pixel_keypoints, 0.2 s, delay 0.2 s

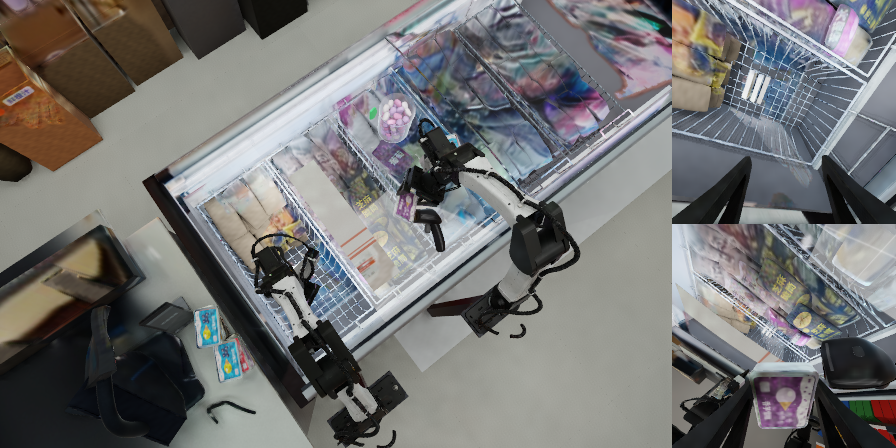R 200 -74 1159, -42 34 84, 87 40 28, 60. L -98 184 1209, 16 20 97, 87 43 -23, 71. Camera 1620, 0 -23 -97

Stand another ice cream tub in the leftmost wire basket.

R567469501527507463544504491 L466593382506581375473589397
